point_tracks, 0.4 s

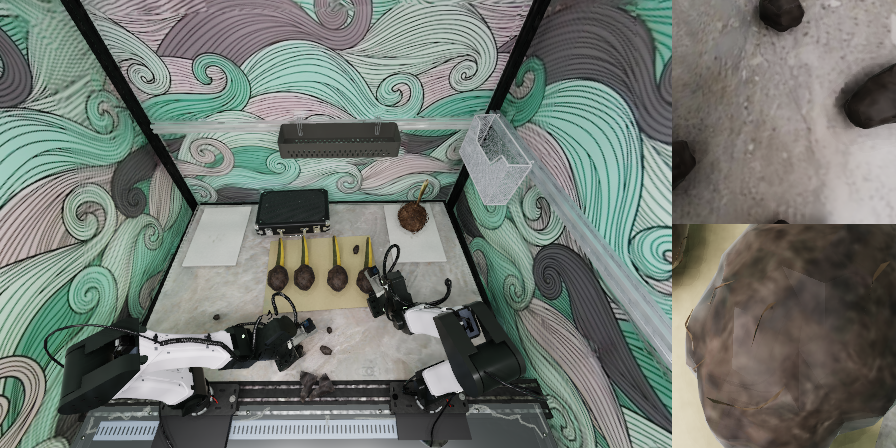R 124 240 925, -31 3 95, 88 -36 30, 14. L -111 366 819, 46 35 82, 52 64 -57, 46. Camera 880, -1 -65 -76
0: (390.8, 304.4, 0.811)
1: (368.6, 297.7, 0.920)
2: (377.2, 293.2, 0.930)
10: (272.6, 348.0, 0.722)
11: (303.8, 357.3, 0.801)
12: (294.0, 337.4, 0.838)

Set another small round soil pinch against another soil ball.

0: (390.7, 304.4, 0.811)
1: (369.2, 297.2, 0.921)
2: (376.8, 293.4, 0.930)
10: (272.7, 348.2, 0.725)
11: (302.3, 355.2, 0.809)
12: (295.3, 340.3, 0.837)
